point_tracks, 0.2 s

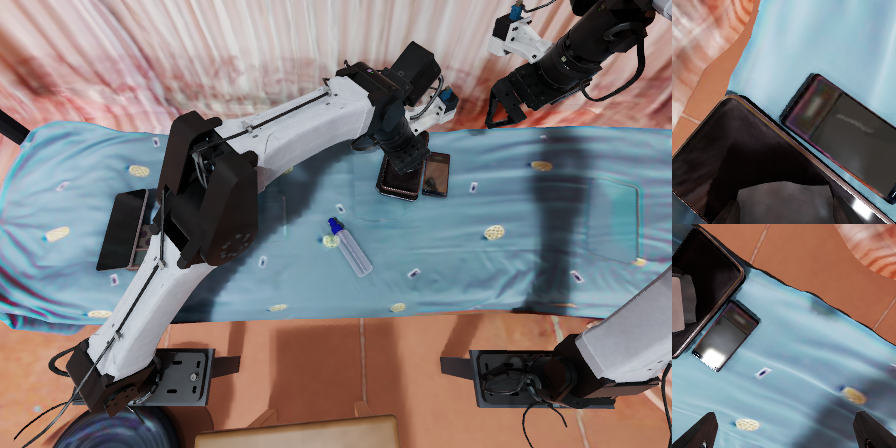R 295 -189 512, -10 23 97, 87 -45 19, 88. L 146 -143 620, 45 13 89, 45 82 -35, 59. Camera 559, 0 -38 -93
0: (573.6, 56.9, 0.395)
1: (487.4, 123.5, 0.501)
2: (536.6, 99.0, 0.522)
10: (391.3, 129.7, 0.514)
11: (418.8, 168.4, 0.606)
12: (398.1, 139.5, 0.634)

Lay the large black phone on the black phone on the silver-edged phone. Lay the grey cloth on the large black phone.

0: (573.5, 57.0, 0.395)
1: (487.2, 123.6, 0.501)
2: (536.7, 99.0, 0.522)
10: (389.9, 128.5, 0.514)
11: (416.7, 166.8, 0.608)
12: (397.1, 139.3, 0.634)
